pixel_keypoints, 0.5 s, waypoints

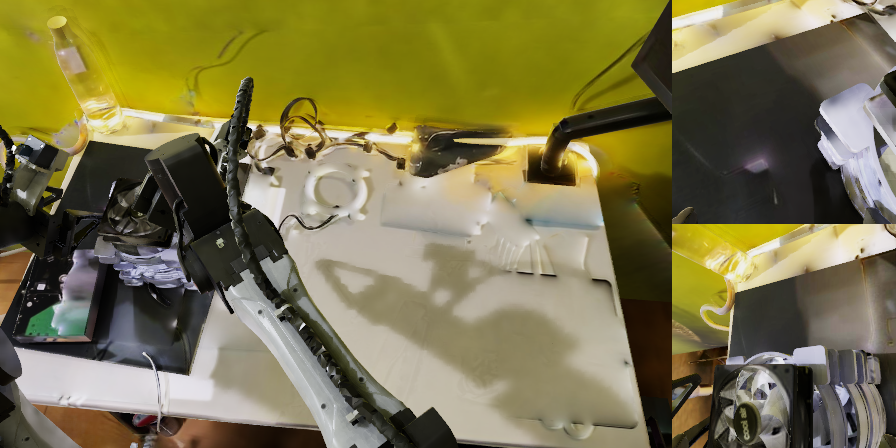R -195 -36 705, -43 -26 86, 78 38 50, 88. L -375 -24 783, 41 -23 88, 85 46 -27, 79. Camera 754, 0 -52 -85

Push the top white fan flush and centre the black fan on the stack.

R371494500313434502386482498 L169506502274498498223450501
